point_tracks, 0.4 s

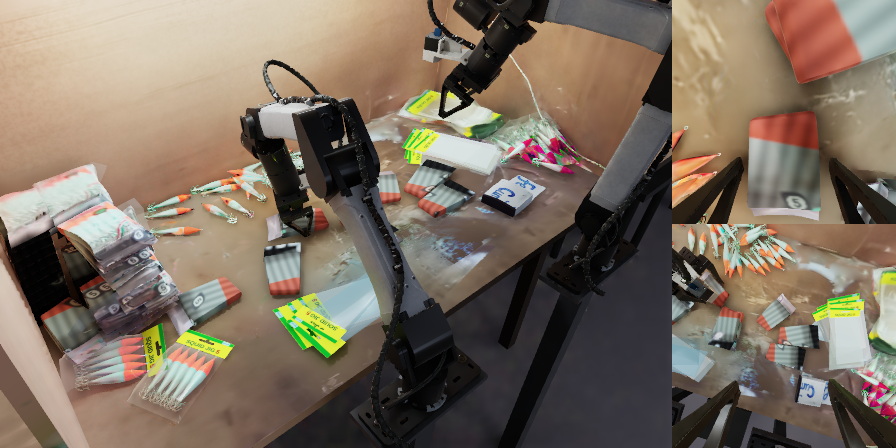R 230 -236 994, -36 53 77, 55 -54 64, 88. L -72 -12 1076, 26 71 66, 23 62 -75, 87. Camera 705, -1 -76 -65
0: (490.2, 54.4, 0.902)
1: (442.4, 114.2, 0.960)
2: (464.7, 92.3, 1.029)
10: (282.9, 174.8, 0.998)
11: (306.4, 234.4, 1.036)
12: (297.5, 203.6, 1.117)

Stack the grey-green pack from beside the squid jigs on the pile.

0: (490.0, 54.4, 0.902)
1: (442.3, 114.2, 0.960)
2: (464.5, 92.4, 1.029)
10: (282.7, 174.8, 0.999)
11: (305.8, 234.1, 1.039)
12: (297.0, 203.3, 1.119)
